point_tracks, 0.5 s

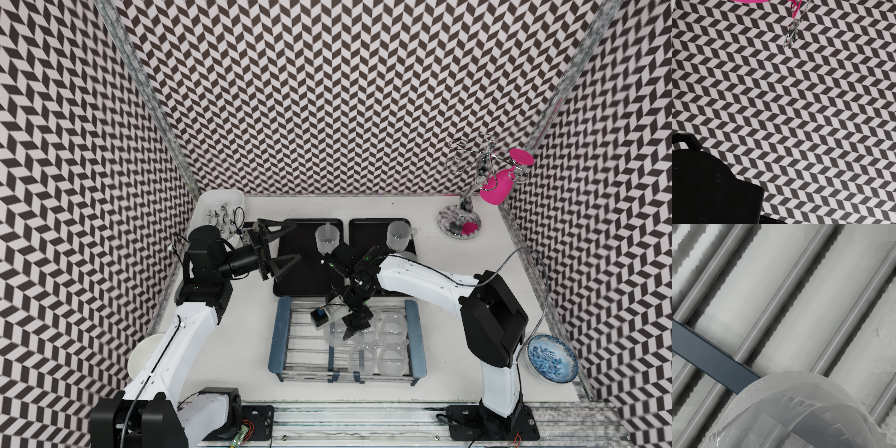R 6 256 821, -39 75 53, -54 -65 53, 76. L -98 42 722, 89 -31 34, -5 -80 -60, 91. Camera 887, 0 -63 -78
0: (358.0, 294.0, 0.757)
1: (348.8, 339.7, 0.795)
2: (328.4, 309.1, 0.847)
10: (239.7, 261.3, 0.681)
11: (289.0, 222.9, 0.689)
12: (295.4, 260.4, 0.755)

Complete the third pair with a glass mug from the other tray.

0: (362.9, 288.0, 0.719)
1: (347.8, 332.7, 0.766)
2: (327.1, 299.7, 0.806)
10: (254.1, 264.4, 0.675)
11: (307.1, 230.6, 0.674)
12: (310.5, 268.7, 0.741)
